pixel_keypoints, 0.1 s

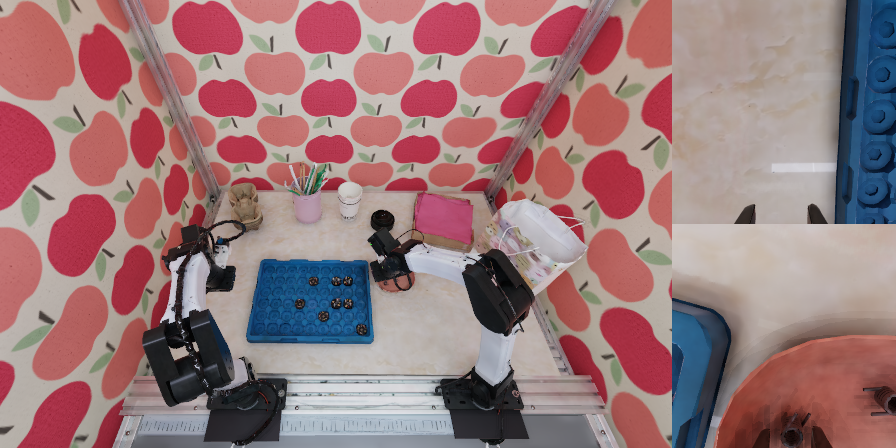R 156 166 965, -7 35 93, 97 -21 15, 19. L -319 178 834, 0 43 90, 100 2 -1, 26. Camera 875, 0 -63 -78

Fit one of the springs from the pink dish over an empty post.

R555564504542577504550574503 L374575500400591500382591500
